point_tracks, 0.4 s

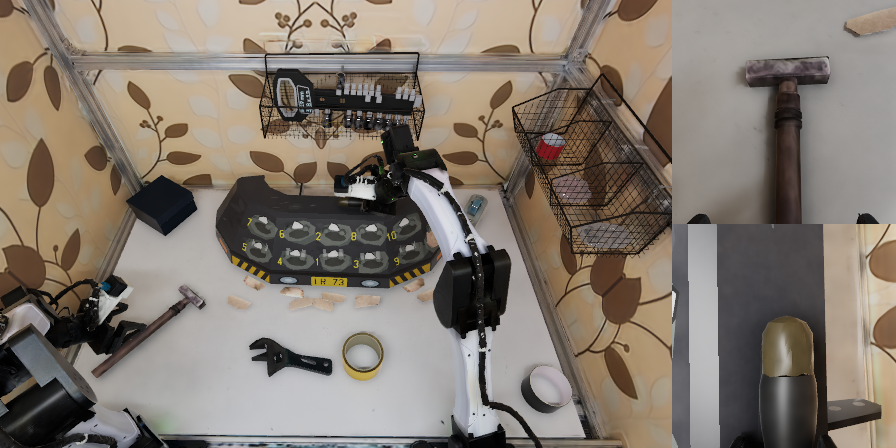R 68 -51 934, -43 23 88, 6 -96 27, 30. L -445 205 857, 45 3 89, 75 52 -40, 64. Camera 881, 0 -64 -77
0: (392.9, 186.7, 0.829)
1: (364.4, 212.4, 0.927)
2: (365.2, 192.5, 0.941)
10: (72.8, 330.1, 0.750)
11: (141.5, 330.7, 0.841)
12: (120.2, 306.8, 0.874)

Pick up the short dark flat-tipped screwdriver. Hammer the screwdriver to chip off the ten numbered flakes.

0: (392.6, 187.2, 0.831)
1: (364.8, 213.2, 0.930)
2: (365.5, 193.0, 0.944)
10: (63.5, 327.5, 0.730)
11: (135.2, 328.1, 0.820)
12: (113.3, 302.8, 0.854)
